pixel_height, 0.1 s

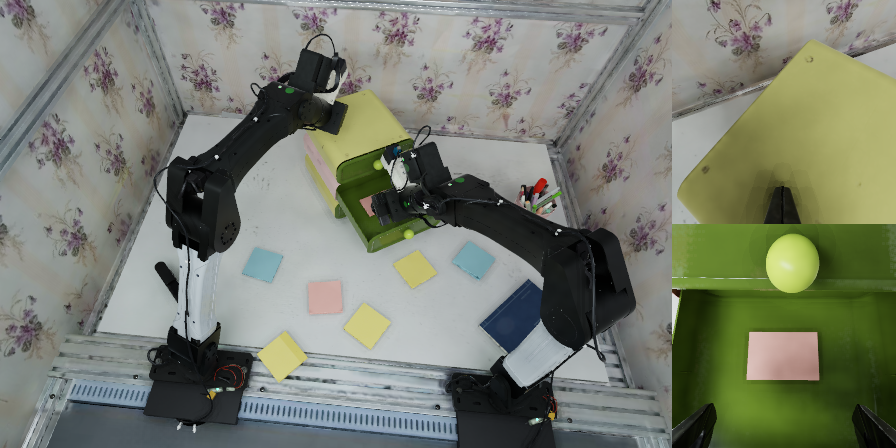R 140 723 550, -28 78 56, 89 0 45, 89. L 4 635 724, 33 68 66, 89 1 -45, 0. Camera 875, 1 83 56, 100 -2 0

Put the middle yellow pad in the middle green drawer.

R404211209503493502501 L332122226495501502501
